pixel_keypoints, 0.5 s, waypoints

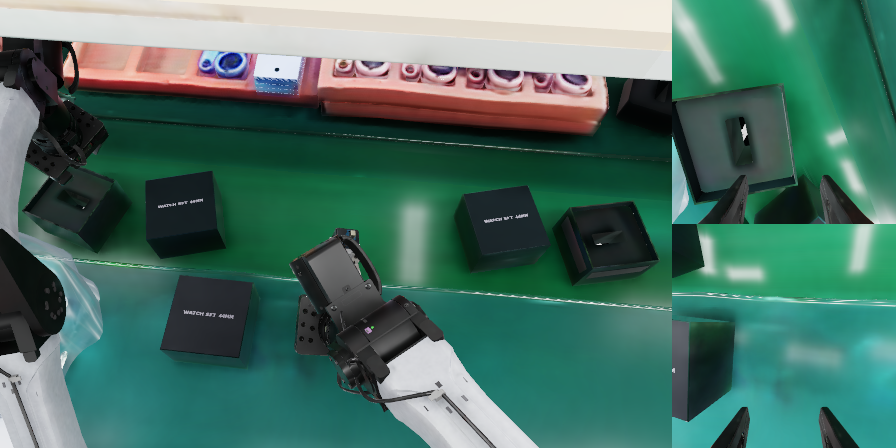R -14 129 677, -24 11 96, 97 11 23, 51. L -395 -95 788, -19 26 95, 52 -79 32, 53. Camera 769, 0 -46 -89

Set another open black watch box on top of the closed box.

R522663491469649491524655493 L218361518254386515224445508
